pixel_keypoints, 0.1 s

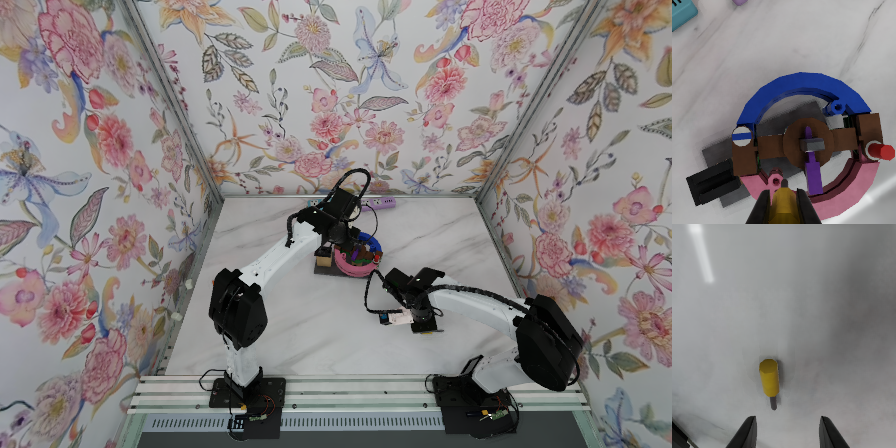R 256 291 833, 26 57 78, -4 -80 59, 35. L 34 41 857, 29 17 94, 87 37 -33, 13. Camera 892, 0 -63 -77

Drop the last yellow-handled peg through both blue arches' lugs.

R585631508594668495588637504 L498514505512526508505522502
